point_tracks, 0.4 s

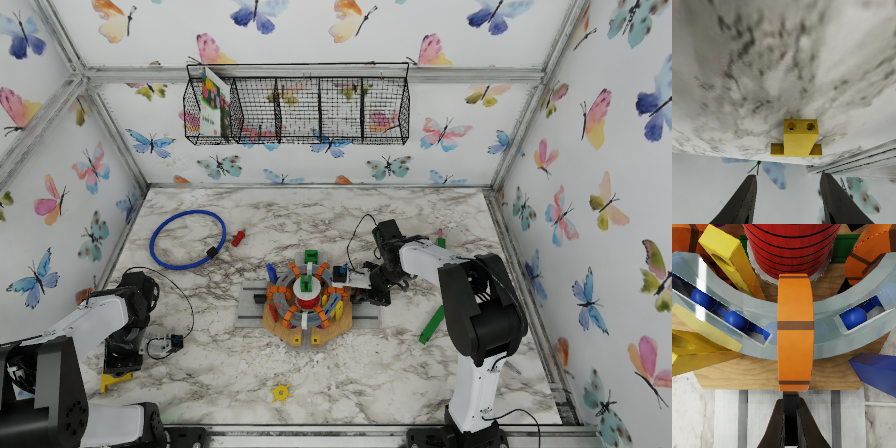R 56 184 934, -50 54 68, 1 -78 63, 10. L -478 305 820, -49 66 58, 30 75 -59, 48. Camera 883, 0 -63 -78
0: (386.4, 275.9, 0.853)
1: (358.5, 302.9, 0.924)
2: (358.2, 292.1, 0.943)
10: (127.9, 336.2, 0.751)
11: (118.3, 377.8, 0.800)
12: (119.6, 348.1, 0.840)

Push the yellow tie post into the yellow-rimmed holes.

0: (381.8, 275.2, 0.852)
1: (353.8, 300.1, 0.927)
2: (353.5, 292.9, 0.939)
10: (129.5, 343.4, 0.760)
11: (120.0, 384.4, 0.809)
12: (121.2, 354.8, 0.849)
